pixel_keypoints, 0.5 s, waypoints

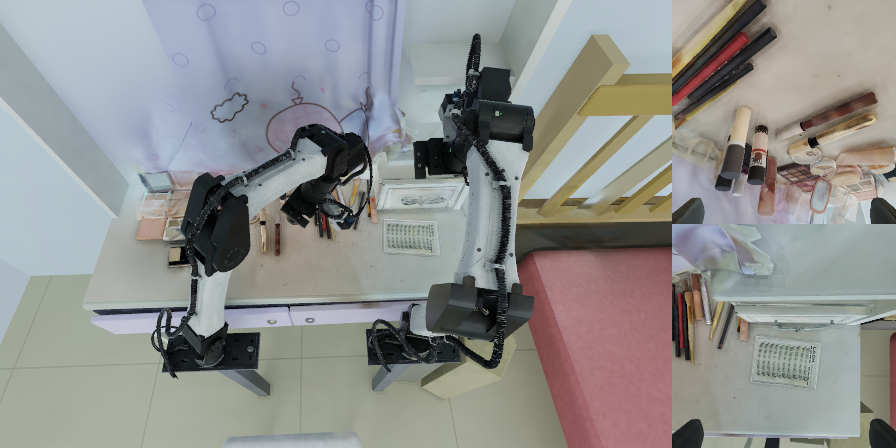R 210 -115 698, -4 5 100, 100 -4 4, 94. L -79 -43 850, -33 32 89, -51 73 -46, 94. Camera 835, 1 -52 -85

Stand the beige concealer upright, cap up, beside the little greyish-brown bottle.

R629391500 L480448479455510479482456484
